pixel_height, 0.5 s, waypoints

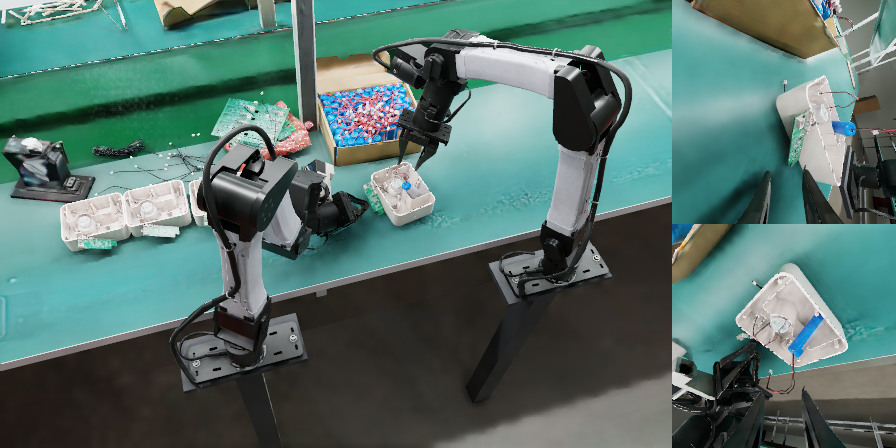R 147 875 765, -26 93 -24, 93 18 -31, 29. L 50 972 722, 70 45 55, 61 -78 -14, 24. Camera 1004, 0 82 57, 100 0 0

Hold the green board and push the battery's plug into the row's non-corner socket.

R405160133518451500496 L367201033505498500499
